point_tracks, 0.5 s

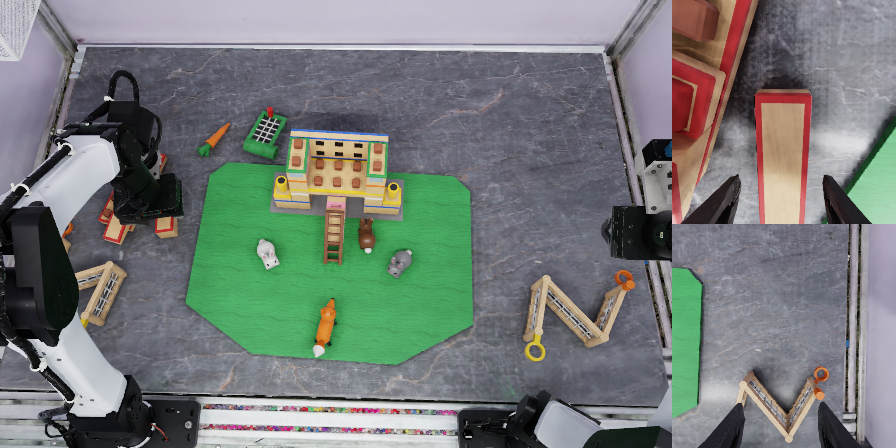R 402 9 706, 3 -3 100, 100 1 -3, 52. L -310 -15 913, 2 38 93, 99 -16 4, 60. Camera 863, -2 -38 -93
0: (682.6, 235.5, 0.586)
1: (599.9, 230.3, 0.707)
2: (652.5, 231.0, 0.705)
10: (137.6, 185.8, 0.802)
11: (185.3, 212.2, 0.915)
12: (140.8, 219.3, 0.912)

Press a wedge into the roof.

0: (682.6, 235.6, 0.586)
1: (599.5, 230.2, 0.707)
2: (652.9, 231.0, 0.705)
10: (139.0, 188.6, 0.808)
11: (186.3, 214.2, 0.921)
12: (142.1, 220.9, 0.918)
